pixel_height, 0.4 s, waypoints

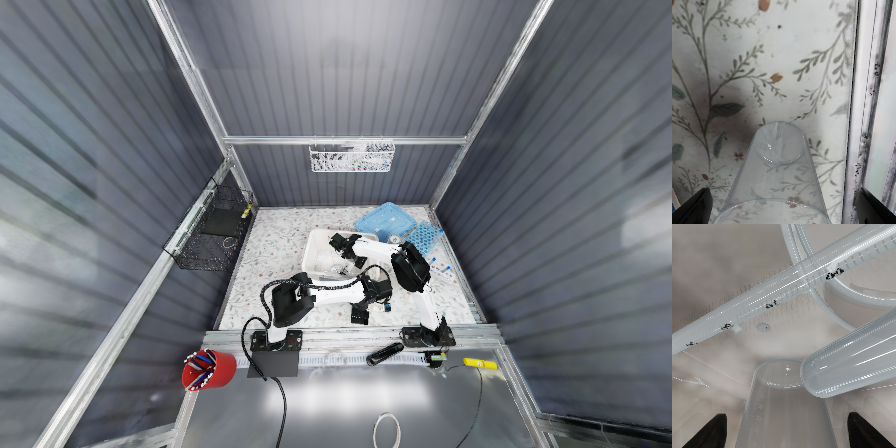R 98 859 471, 23 91 33, -82 0 58, 72. L 93 842 222, 0 100 0, -9 0 -100, 86. Camera 902, 0 77 63, 100 0 0

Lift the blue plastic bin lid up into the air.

R358257083498509503501 L359310060500500500463
